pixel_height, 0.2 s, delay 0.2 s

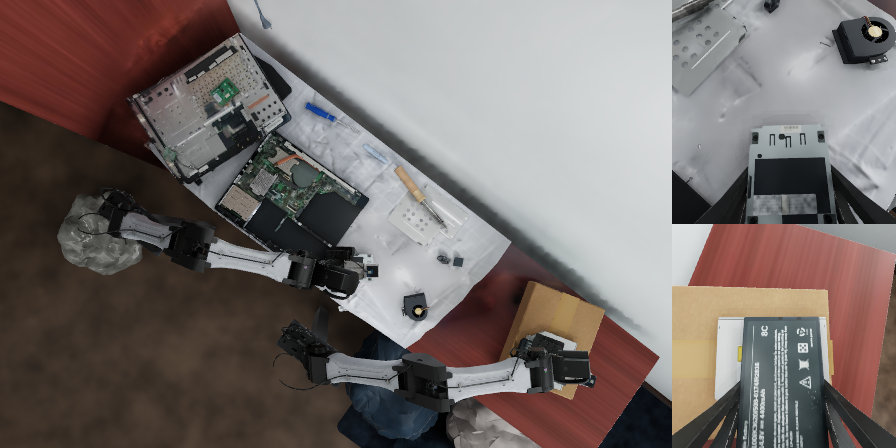R 540 1175 -309, 45 86 -22, -36 -5 -93, 78. L 57 1238 -72, 56 83 3, 1 3 -100, 75. Camera 1265, 0 100 4, 100 0 0

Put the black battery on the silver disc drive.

R553363113501499490485 L359272042497505496485
